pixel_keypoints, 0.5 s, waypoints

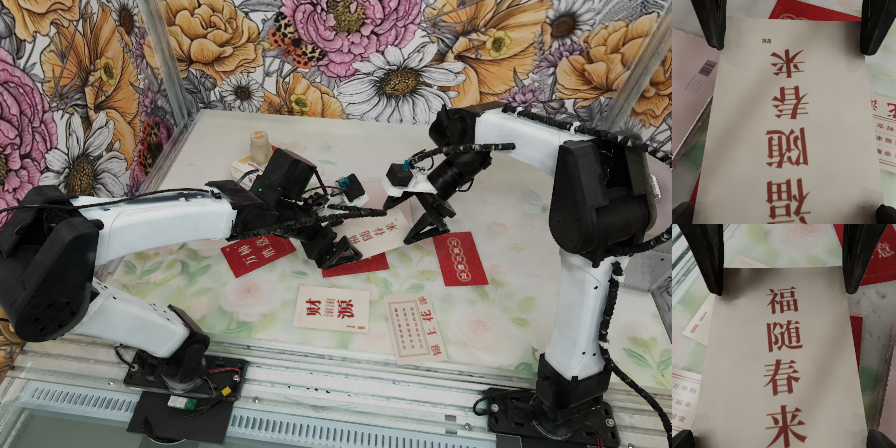R 121 -5 786, -67 65 37, -33 -70 63, 89. L 17 25 767, 70 25 67, 37 68 -64, 84. Camera 723, 0 -66 -76

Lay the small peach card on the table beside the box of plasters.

R612432500575527502553469498 L459485478522546475497480486
